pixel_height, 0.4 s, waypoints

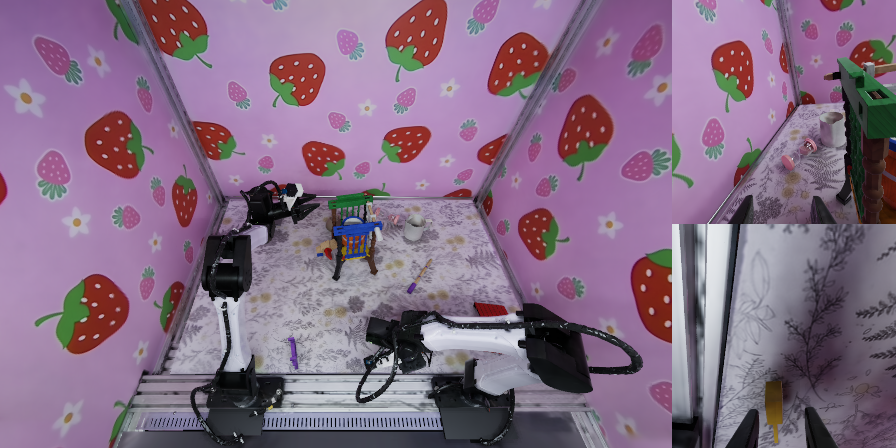R 191 841 210, 14 99 8, -29 -4 96, 28. L -79 662 653, 94 0 35, 34 22 -91, 34. Camera 882, -1 77 64, 100 1 0

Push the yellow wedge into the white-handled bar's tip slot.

R406358018499499497501 L314201220500500500501
